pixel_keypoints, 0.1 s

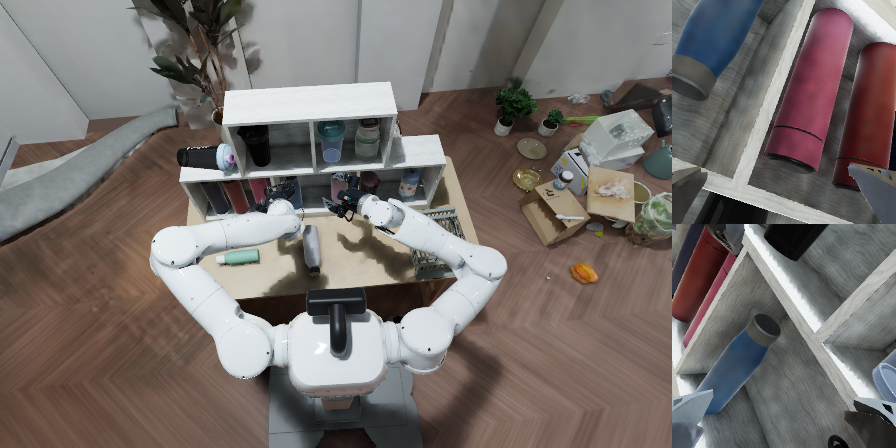R -16 -122 1292, -70 -39 60, 40 -91 -13, 78. L -225 -114 1292, -31 -42 86, -78 62 2, 78. Camera 1361, 0 -50 -87

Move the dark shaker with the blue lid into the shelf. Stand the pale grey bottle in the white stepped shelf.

R520473513491485519495439512 L427462474411464480433430478
